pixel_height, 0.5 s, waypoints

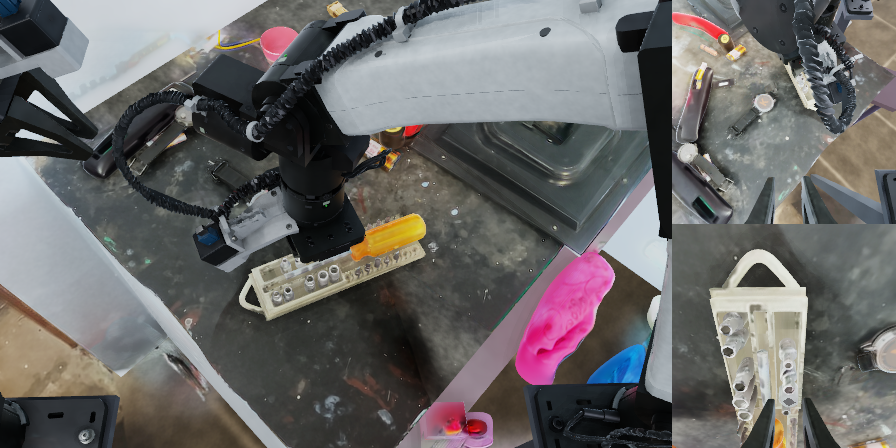R -16 517 271, -2 100 1, -40 -1 91, 20. L -218 373 299, 70 71 1, 2 -1 -100, 20. Camera 569, 1 87 50, 100 -2 0

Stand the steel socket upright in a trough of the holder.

R313248044499500498499 L080139195500500500501
